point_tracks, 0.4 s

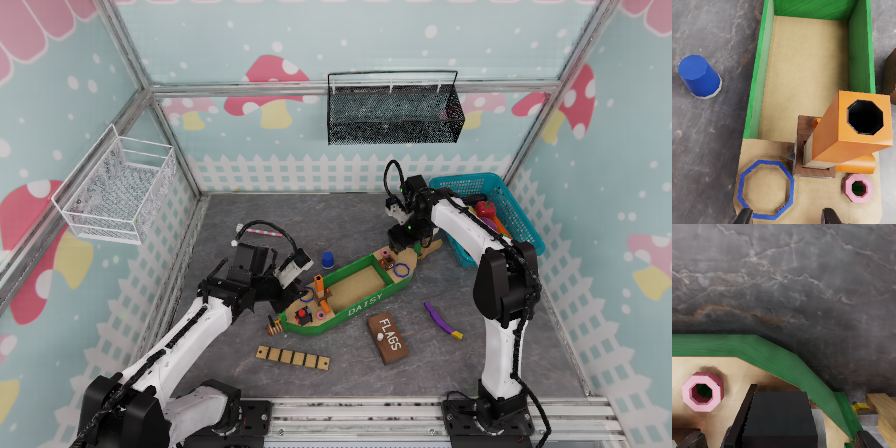R 196 54 949, -16 44 88, 87 -37 34, 67. L -91 160 808, 60 14 79, 56 64 -53, 30. Camera 886, 0 -63 -78
0: (417.4, 224.3, 0.843)
1: (390.1, 247.9, 0.935)
2: (413.5, 236.6, 0.964)
10: (263.3, 288.5, 0.713)
11: (305.2, 294.9, 0.794)
12: (295.3, 280.1, 0.821)

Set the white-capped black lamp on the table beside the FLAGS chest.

0: (416.0, 225.5, 0.850)
1: (389.0, 248.8, 0.941)
2: (412.1, 237.6, 0.970)
10: (263.3, 288.6, 0.713)
11: (305.2, 294.9, 0.794)
12: (295.4, 280.2, 0.821)
